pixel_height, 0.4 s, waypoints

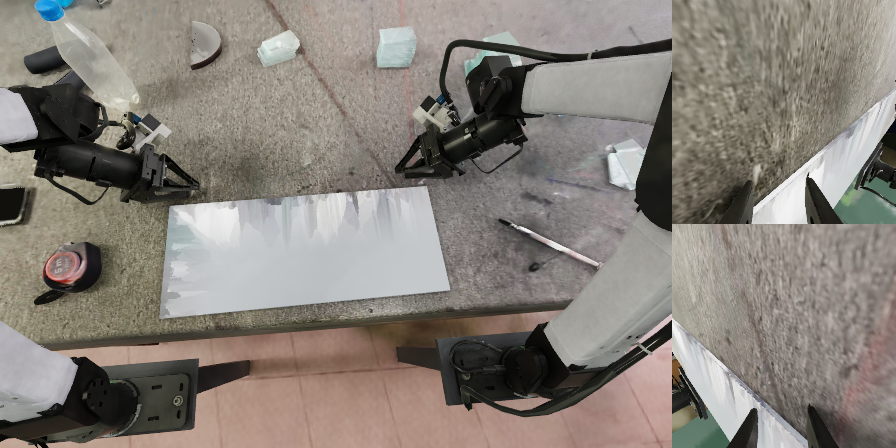R 146 519 309, -69 73 -5, 72 69 8, 29. L -253 519 264, 69 72 8, 71 -70 8, 31. Camera 541, 3 93 36, 100 -3 0

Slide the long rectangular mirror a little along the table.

R409187013493500500501 L188204012494501500499
